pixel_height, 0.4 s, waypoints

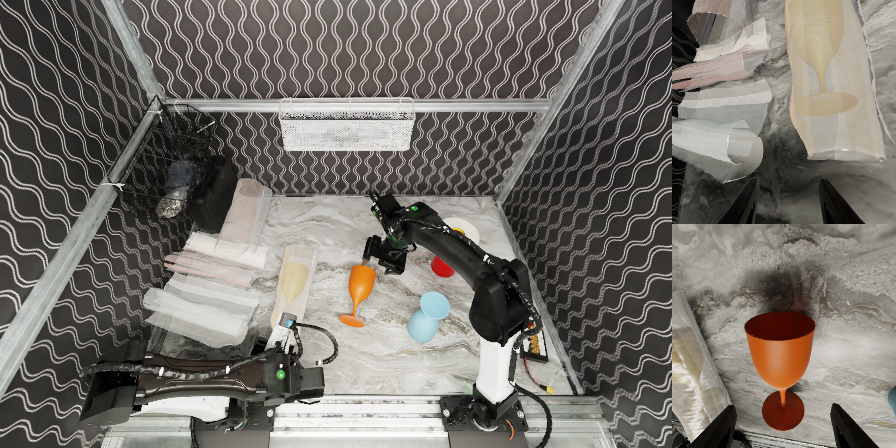R 114 769 463, -29 96 4, 92 29 -26, 69. L -165 795 263, -24 63 74, 88 46 -11, 41. Camera 908, 0 78 63, 100 0 0

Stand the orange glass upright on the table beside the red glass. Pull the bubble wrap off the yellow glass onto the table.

R376266143500500500501 L268341121505499504501
